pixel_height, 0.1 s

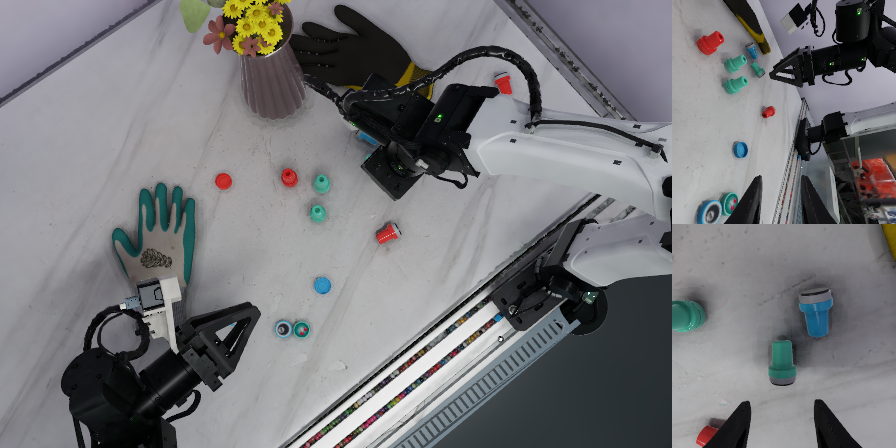R 80 716 217, -15 98 14, 69 0 72, 48. L -116 655 0, 73 20 65, 42 -88 -21, 30. Camera 773, 0 98 18, 100 0 0

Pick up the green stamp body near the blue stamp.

R386166057500501503501 L246314119500500500499
